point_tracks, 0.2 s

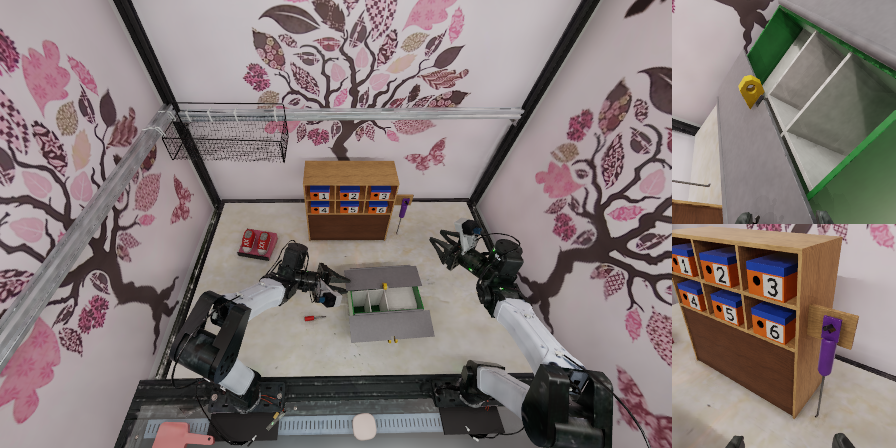R 301 39 795, -58 -53 62, 81 -45 37, 43. L 27 188 822, 94 20 29, -26 95 19, 30. Camera 890, 1 -64 -77
0: (475.3, 262.6, 0.720)
1: (431.4, 242.3, 0.783)
2: (445.8, 232.3, 0.806)
10: (306.5, 280.5, 0.787)
11: (342.6, 293.3, 0.827)
12: (347.0, 278.3, 0.817)

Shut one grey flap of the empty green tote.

0: (475.3, 262.5, 0.720)
1: (431.3, 242.3, 0.783)
2: (445.9, 232.2, 0.806)
10: (303.5, 282.6, 0.791)
11: (339.1, 294.7, 0.837)
12: (344.3, 279.5, 0.819)
